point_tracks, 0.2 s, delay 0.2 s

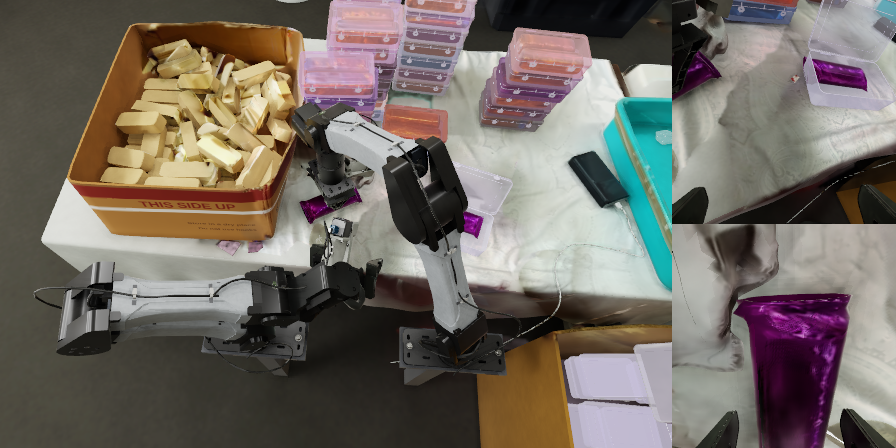R -11 -66 935, -1 46 89, 45 79 -40, 64. L 44 66 797, 53 -36 77, 85 26 -46, 92. Camera 839, 1 -46 -89
0: (330.9, 165.3, 0.828)
1: (323.2, 182.0, 0.952)
2: (339.4, 209.5, 0.918)
10: (324.8, 286.2, 0.705)
11: (383.4, 265.7, 0.772)
12: (334.3, 248.8, 0.823)

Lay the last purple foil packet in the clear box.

0: (332.2, 168.8, 0.834)
1: (325.7, 187.2, 0.955)
2: (340.1, 211.8, 0.923)
10: (324.8, 286.2, 0.705)
11: (383.5, 265.8, 0.772)
12: (334.3, 248.8, 0.823)
